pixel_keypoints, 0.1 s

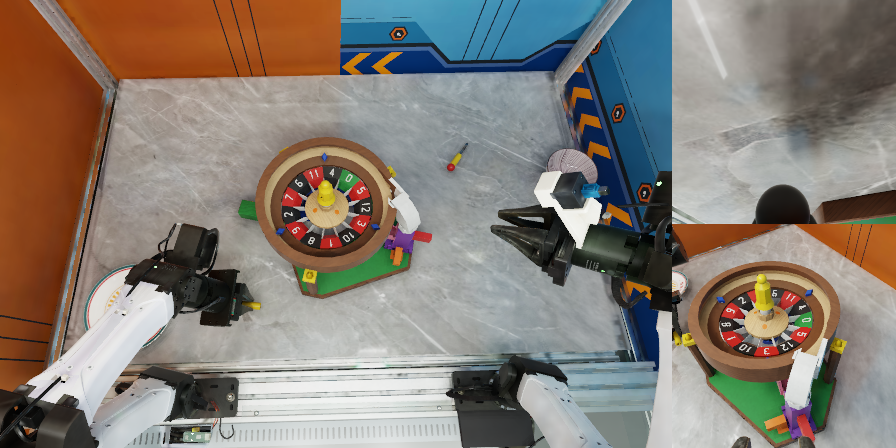R 229 -1 538, -77 -27 58, 52 -79 33, 20. L -176 159 785, 43 33 84, 8 -94 33, 14. Camera 837, 0 -36 -93

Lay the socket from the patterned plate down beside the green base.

R770538500661518499674479502 L370605498414615493413630498
